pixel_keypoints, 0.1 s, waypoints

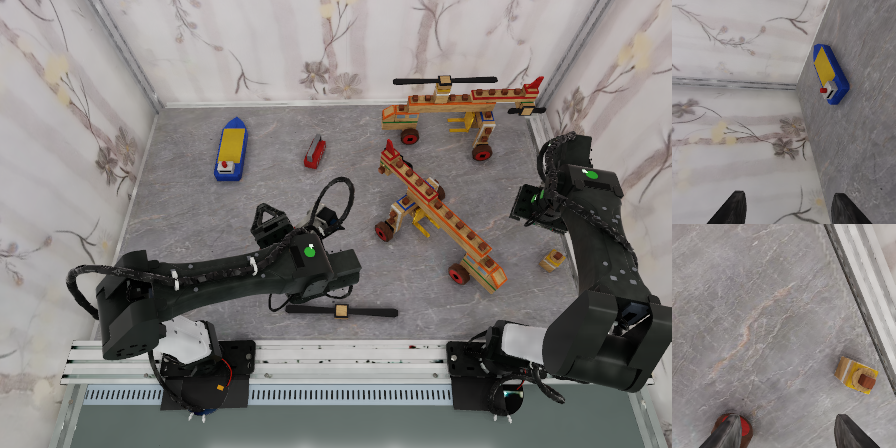R 418 -17 815, 22 17 96, 90 34 -27, 57. L -132 -13 743, -42 -65 63, 24 59 77, 49. Camera 879, -2 -47 -88

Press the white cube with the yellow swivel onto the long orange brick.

R719486515687485514726513506 L453556499438505497426474503
